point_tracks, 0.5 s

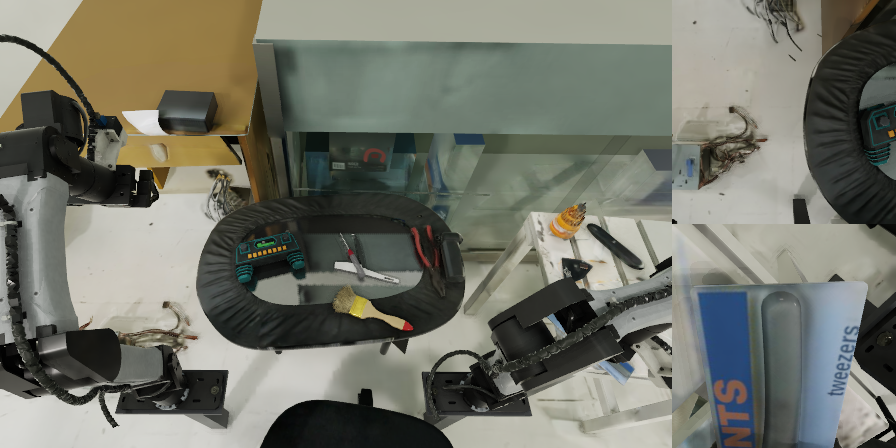R 472 220 720, -4 57 82, -77 51 -39, 42. L -372 -53 703, -1 11 99, 100 2 0, 93. Camera 872, 1 -56 -83
0: (638.4, 320.1, 0.622)
1: (602.7, 333.7, 0.733)
2: (585.1, 355.0, 0.708)
10: (85.4, 179.5, 0.584)
11: (159.2, 195.1, 0.703)
12: (95.7, 194.1, 0.703)

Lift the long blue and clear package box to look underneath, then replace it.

0: (632.9, 324.4, 0.629)
1: (601.8, 333.8, 0.743)
2: (579.8, 361.0, 0.714)
10: (85.4, 179.5, 0.584)
11: (159.3, 195.1, 0.703)
12: (95.8, 194.1, 0.703)
